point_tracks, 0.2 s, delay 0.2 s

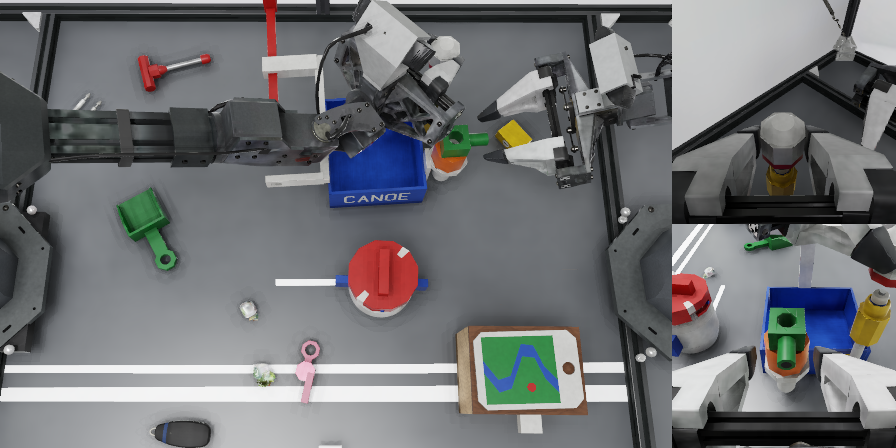R 186 -106 738, -92 17 34, -8 -96 28, 45. L 123 -197 705, 68 -54 50, 70 68 -22, 32. Camera 821, -1 -29 -96
0: (596.9, 112.2, 0.698)
1: (494.4, 160.6, 0.729)
2: (486.5, 111.3, 0.748)
10: (376.3, 98.4, 0.645)
11: (460.2, 66.9, 0.699)
12: (426.8, 39.2, 0.711)

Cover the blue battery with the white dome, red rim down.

0: (596.9, 112.1, 0.698)
1: (494.4, 160.9, 0.729)
2: (486.4, 110.9, 0.748)
10: (376.8, 102.6, 0.653)
11: (448.8, 63.5, 0.712)
12: (436.2, 52.8, 0.717)
